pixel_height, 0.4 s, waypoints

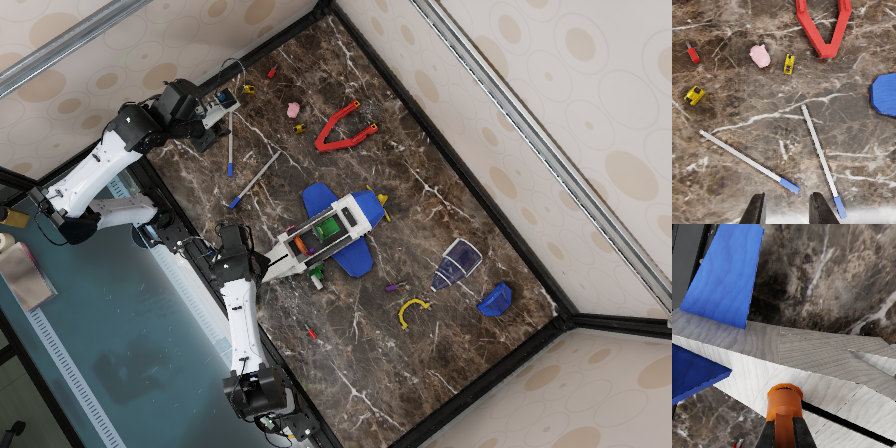R -205 1216 59, 1 100 0, 47 0 88, 10. L -268 1084 397, 45 85 27, 52 0 -86, 24. Camera 1346, 0 99 15, 100 0 0

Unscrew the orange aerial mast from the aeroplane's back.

R254273130500415501495 L222127263500500500499
